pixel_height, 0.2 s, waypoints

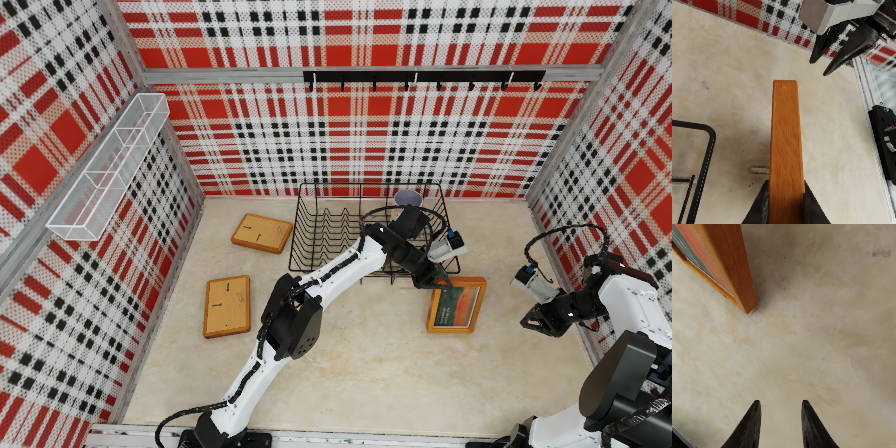R 430 769 343, -33 92 19, 77 15 62, 29. L 247 731 422, 78 58 -22, 0 -35 -94, 21. Camera 887, -2 77 64, 100 2 0

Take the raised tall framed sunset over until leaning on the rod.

R533309137513499496501 L444288147491505501479
